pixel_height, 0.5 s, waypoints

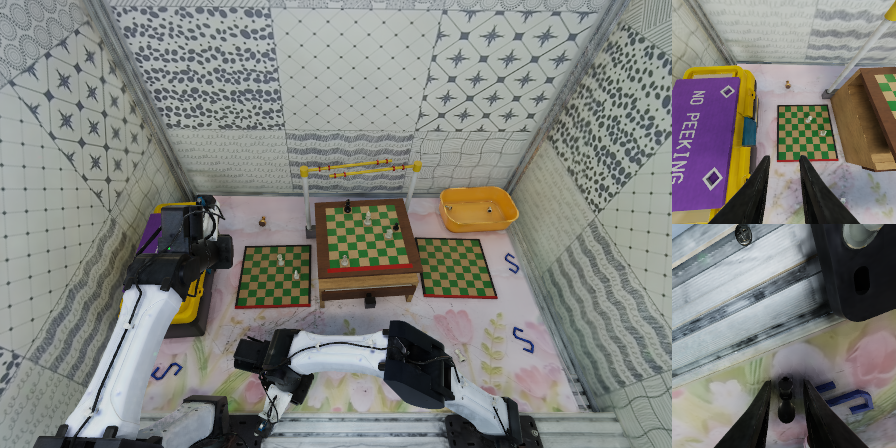R -104 864 185, -4 100 -7, -92 -1 39, 31. L -255 608 430, 0 71 71, 100 0 -1, 29. Camera 879, 1 78 63, 100 -1 0

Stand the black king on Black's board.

R290387046500503503469 L220245270500500500501
